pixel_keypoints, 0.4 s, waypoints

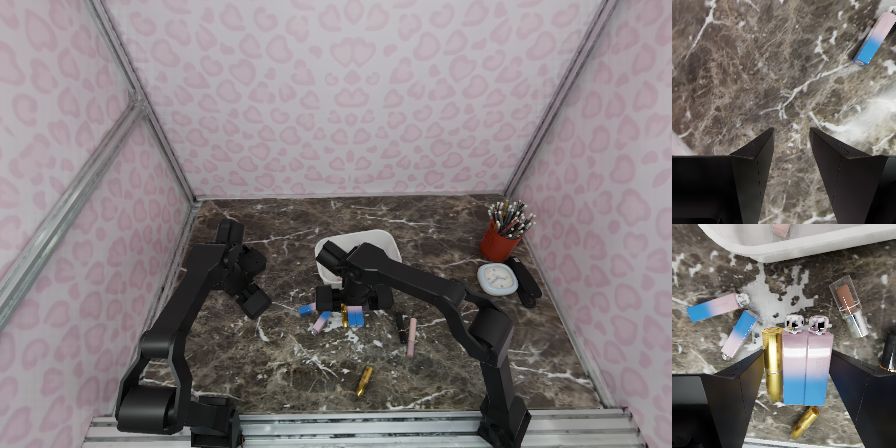R 39 220 863, -7 59 80, 100 -1 9, 50. L -231 169 839, 1 43 90, 72 62 -30, 32. Camera 884, 0 -64 -77

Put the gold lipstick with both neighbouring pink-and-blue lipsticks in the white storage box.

R512526567494547571505546572 L395580500415608501404591499
